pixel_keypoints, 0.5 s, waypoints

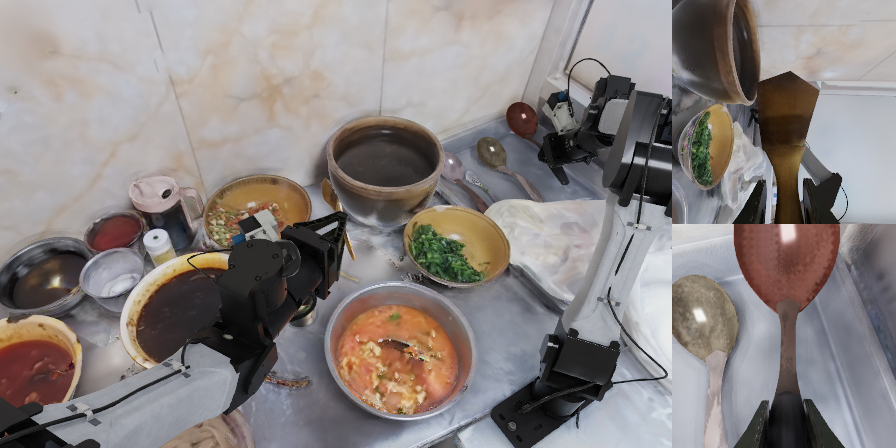R 466 -151 1010, -12 8 99, 97 -20 13, 25. L 5 2 640, 52 -60 60, 0 -70 -71, 27. Camera 710, 0 -67 -74

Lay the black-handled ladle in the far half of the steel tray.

R739395521701419518708417516 L457589500505492513505508483
